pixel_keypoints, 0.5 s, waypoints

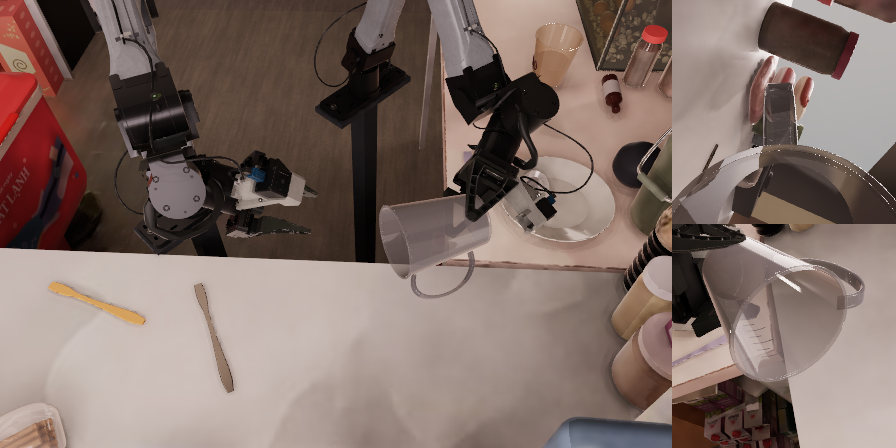R -41 -16 733, 90 26 36, -19 96 -21, 47. L 180 -3 803, -46 82 -33, 14 -29 -94, 82. Camera 777, -4 -62 -79

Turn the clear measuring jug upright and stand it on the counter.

R387456520479438510477507514 L648419487618505509599518462
